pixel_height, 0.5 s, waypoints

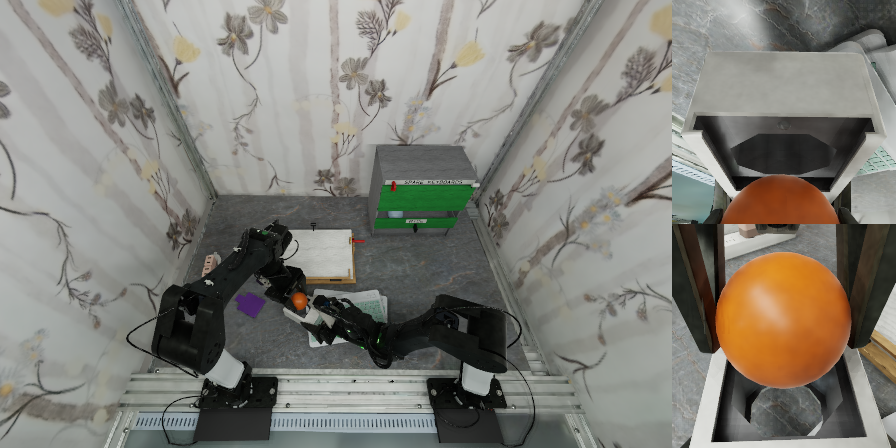R -55 793 298, -81 36 47, 50 0 86, 75. L -94 748 319, 41 88 -23, 48 0 88, 50. Camera 878, 1 78 63, 100 -2 0

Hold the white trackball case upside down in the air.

R313313086500499500459 L300304114500500500496
